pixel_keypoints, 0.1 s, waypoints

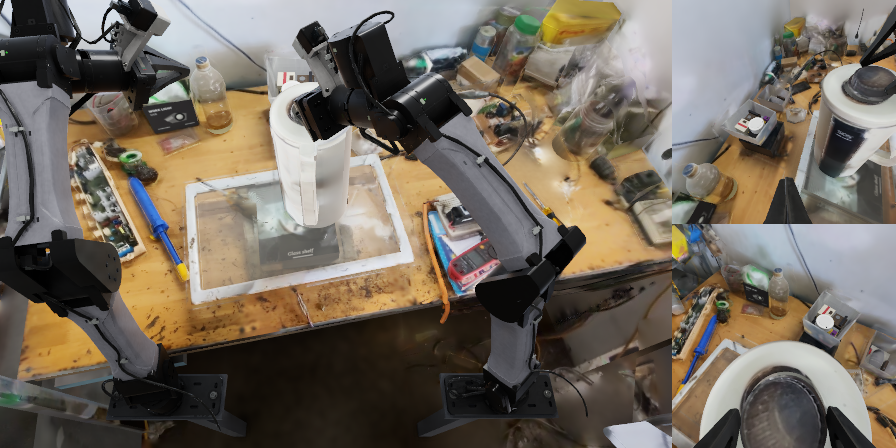R -36 -195 715, -52 -26 81, 77 -56 31, 62. L -243 -239 701, 74 -23 63, 51 80 -31, 0. Camera 903, 1 -49 -87

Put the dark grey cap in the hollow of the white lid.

R517333529462349534493320526 L264273499349278499344265499
